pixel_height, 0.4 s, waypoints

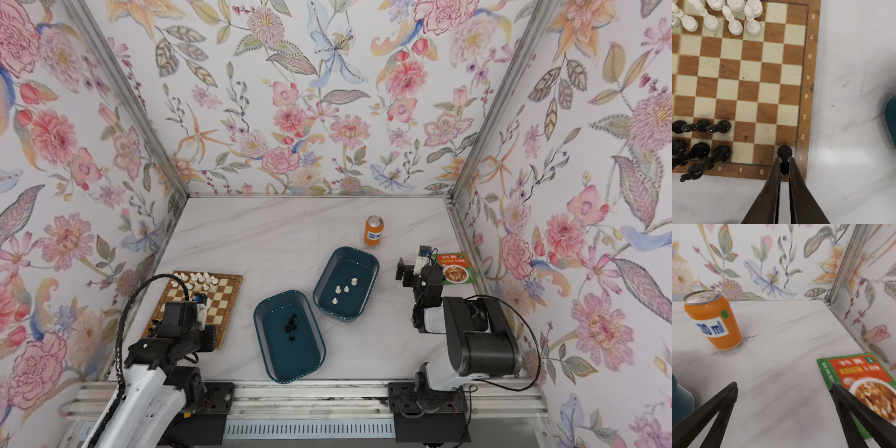R 267 793 490, 10 34 94, 100 -3 -9, 95. L -359 835 273, 1 89 45, 100 -2 1, 10. Camera 882, 1 77 63, 100 -1 0

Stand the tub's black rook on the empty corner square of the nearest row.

R417262090 L209332056506502499496
